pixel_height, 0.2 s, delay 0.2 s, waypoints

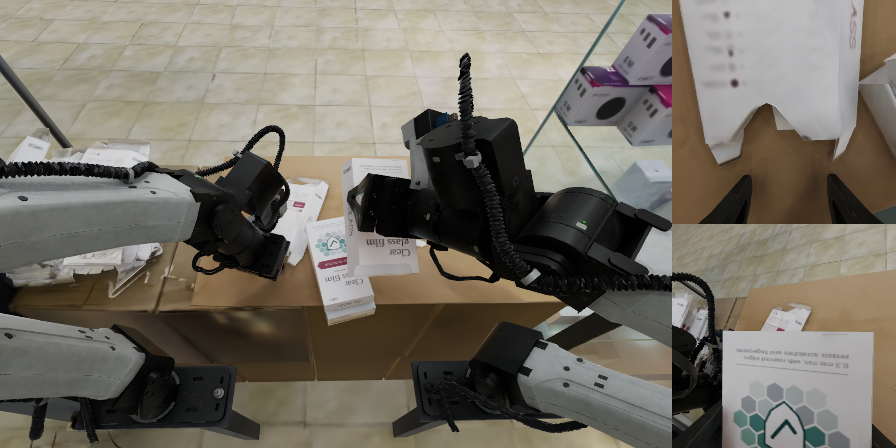R 65 358 296, -46 58 67, 88 42 23, 77. L -114 531 289, 15 97 21, 95 -8 -31, 55. Camera 555, 1 82 58, 100 -2 0

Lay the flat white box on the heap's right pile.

R378200196499500500497 L271254023499500500499
